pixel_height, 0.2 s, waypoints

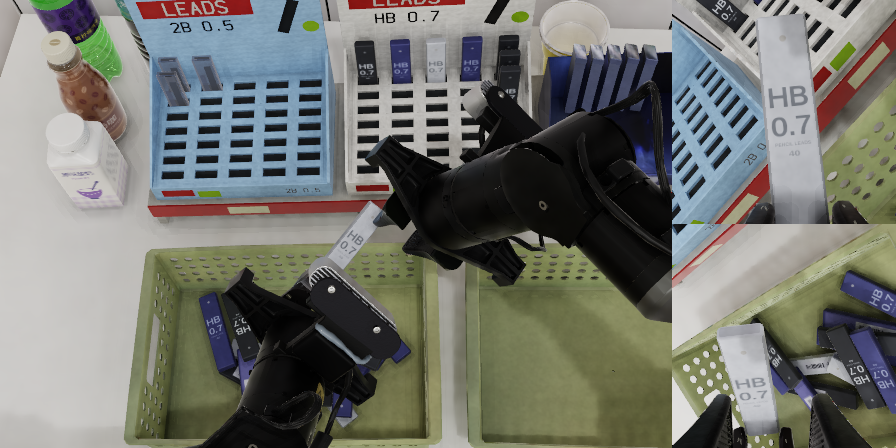R -11 659 329, -48 84 26, 67 54 -50, 25. L -85 708 299, 12 54 83, 66 58 -47, 19. Camera 879, -9 89 45, 99 10 0

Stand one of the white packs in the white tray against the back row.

R400230229500498502499 L326286177501503498493
